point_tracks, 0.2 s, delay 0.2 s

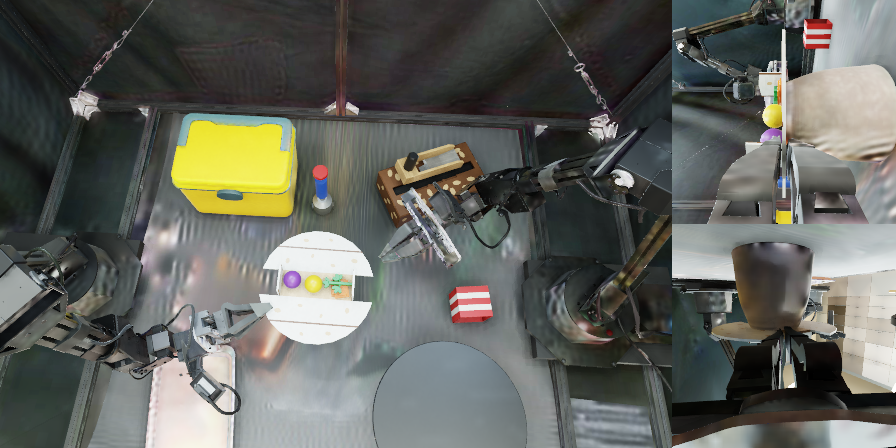R 89 56 802, -84 54 -1, 52 79 -33, 0. L -118 140 761, 94 -31 12, 0 37 93, 3. Camera 871, 0 -37 -93
0: (442.0, 219.0, 0.804)
1: (382.6, 251.0, 0.806)
2: (388.8, 260.1, 0.799)
10: (196.7, 330.6, 0.747)
11: (267.2, 308.2, 0.772)
12: (265.3, 305.5, 0.751)

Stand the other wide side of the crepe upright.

0: (414.1, 218.0, 0.830)
1: (358.3, 251.6, 0.832)
2: (364.5, 260.2, 0.826)
10: (196.7, 330.6, 0.747)
11: (267.1, 308.1, 0.771)
12: (265.4, 305.7, 0.752)
